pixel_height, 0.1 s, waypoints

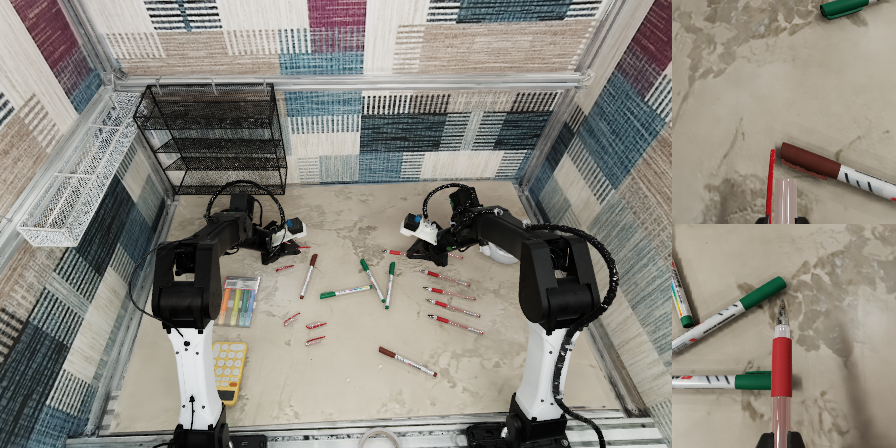R 189 807 551, -69 71 13, 21 3 98, 8. L -123 821 577, 72 66 21, 14 15 -98, 12. Camera 880, -1 78 63, 100 1 0

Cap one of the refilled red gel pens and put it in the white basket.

R399246087503505505492 L296239090525507500488
